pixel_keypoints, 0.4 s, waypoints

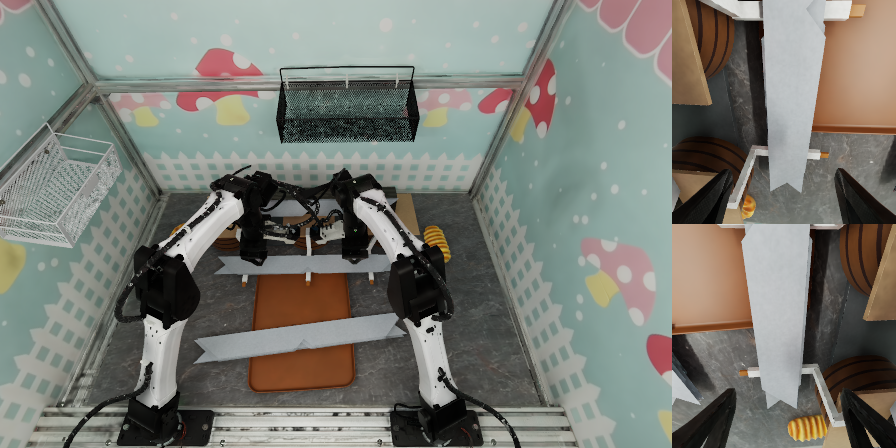R 48 63 937, 1 56 83, -2 -83 56, 83. L -210 66 933, -2 56 83, 2 83 -56, 83. Camera 894, 0 -63 -78

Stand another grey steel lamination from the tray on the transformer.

R517516568517574555515534554 L418519568423576554427536554
